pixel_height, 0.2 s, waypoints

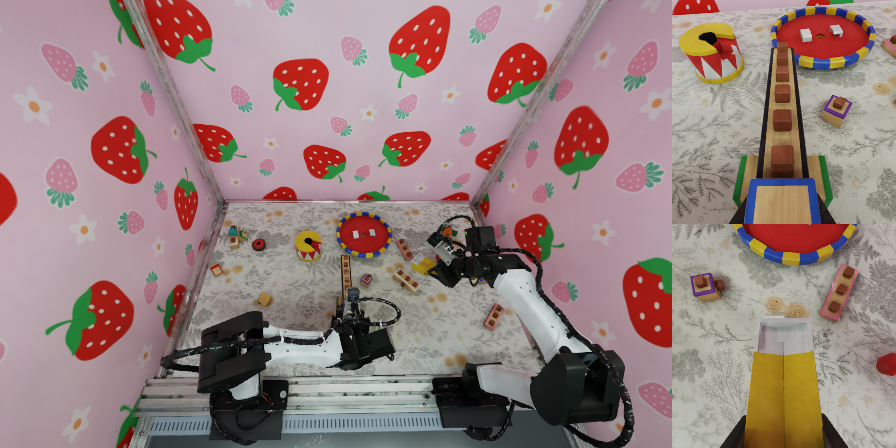R 314 730 423, -35 82 45, 75 -4 67, 38. L 47 781 320, -2 49 87, 100 6 -1, 31. Camera 904, 1 78 63, 100 -2 0

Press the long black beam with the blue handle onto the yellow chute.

R433269178500479504462 L348296168489505511469
